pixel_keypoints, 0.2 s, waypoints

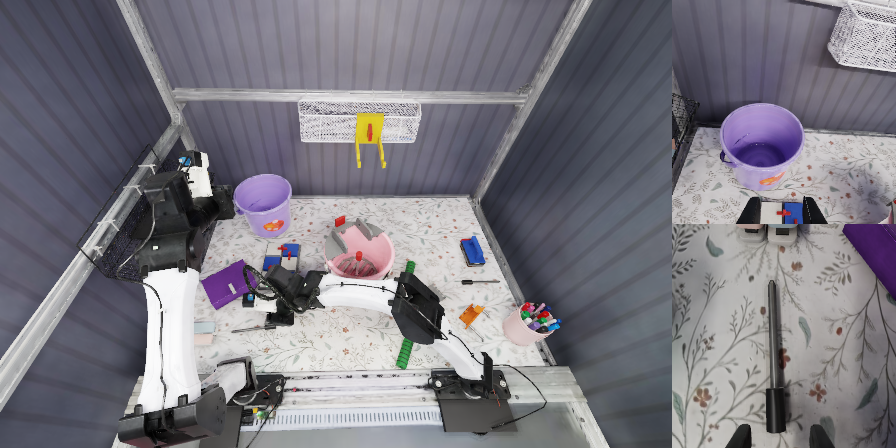R -197 274 813, -61 54 58, -9 -77 63, 32. L -265 -79 646, 6 -51 86, 99 -8 -12, 24. Camera 878, 1 -64 -76

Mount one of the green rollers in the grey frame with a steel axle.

R451620508430659501430628507 L363487500398449499378451500
